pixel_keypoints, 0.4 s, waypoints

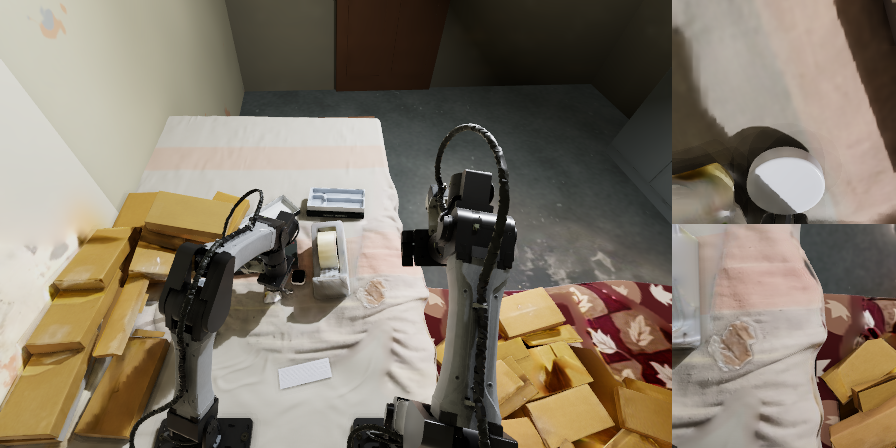R 187 55 653, 0 17 99, 100 -1 0, 93. L -160 176 930, -3 66 75, 31 -70 64, 10. Camera 849, 1 -63 -78

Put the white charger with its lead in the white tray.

R614532500 L401552409414586417408594426
